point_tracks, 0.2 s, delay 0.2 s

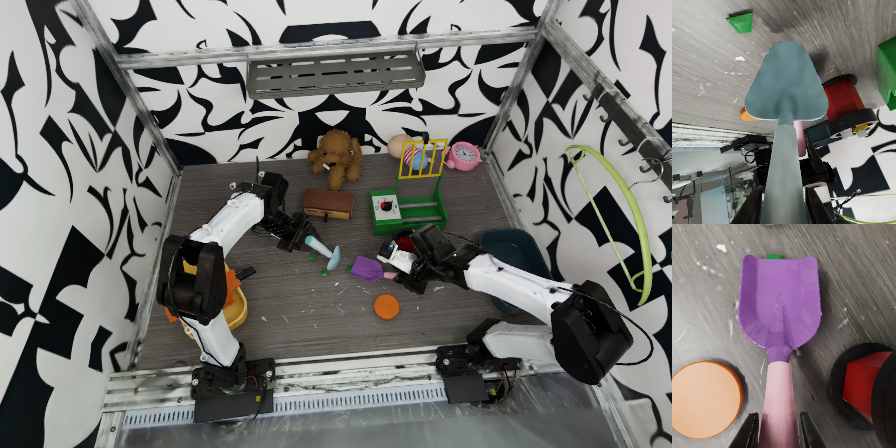R 169 138 936, -43 25 87, 42 -80 44, 23. L -48 58 903, 71 48 51, 41 -88 25, 23. Camera 940, -2 -56 -83
0: (428.4, 269.1, 0.832)
1: (396.3, 282.4, 0.927)
2: (401.6, 268.7, 0.945)
10: (280.5, 224.1, 0.842)
11: (320.8, 238.9, 0.908)
12: (313.8, 253.8, 0.898)

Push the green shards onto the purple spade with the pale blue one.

0: (429.4, 273.7, 0.840)
1: (400.4, 285.1, 0.939)
2: (402.8, 278.8, 0.948)
10: (284.4, 226.6, 0.854)
11: (322.8, 244.5, 0.916)
12: (319.6, 251.3, 0.911)
